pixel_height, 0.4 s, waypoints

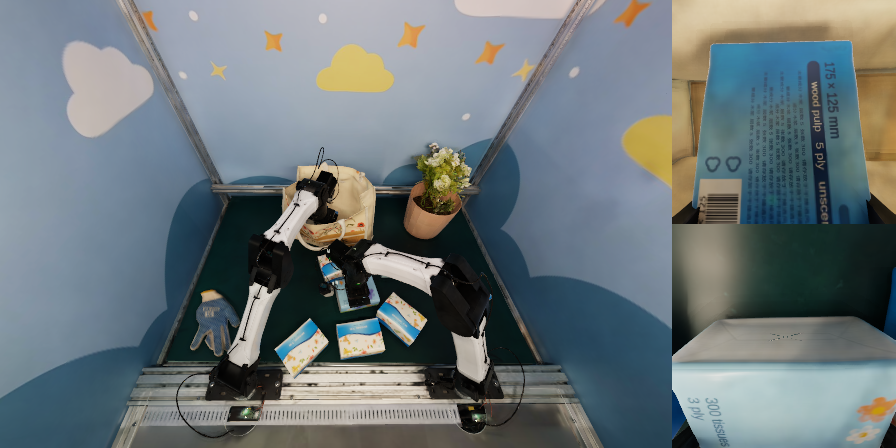R 71 752 312, 1 100 0, -19 0 98, 94. L -53 685 568, 0 95 31, 93 12 -35, 80. Camera 798, 1 77 63, 100 -1 0

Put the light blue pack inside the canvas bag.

R354292046500500500499 L320221116501500500491
